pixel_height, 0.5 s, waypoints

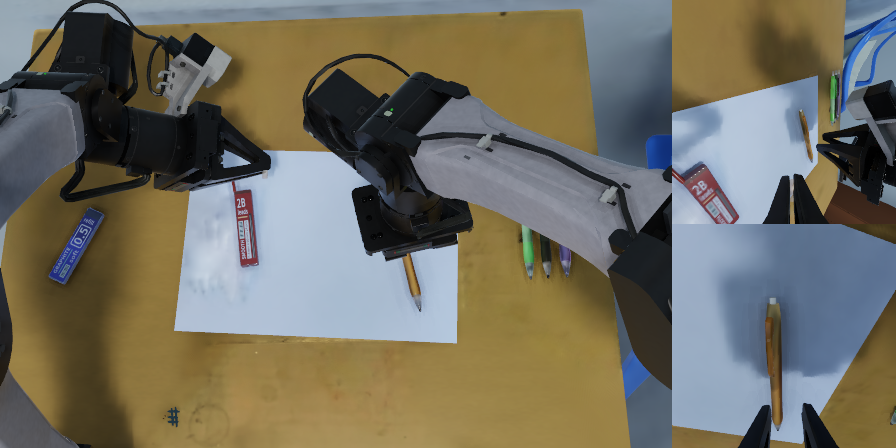R 18 827 276, 2 100 -2, 98 -2 22, 24. L -138 784 349, 79 60 6, 61 -79 -11, 5. Camera 871, -7 94 34, 100 7 0

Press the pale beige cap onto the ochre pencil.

R405253018501499500499 L256164085498500501495
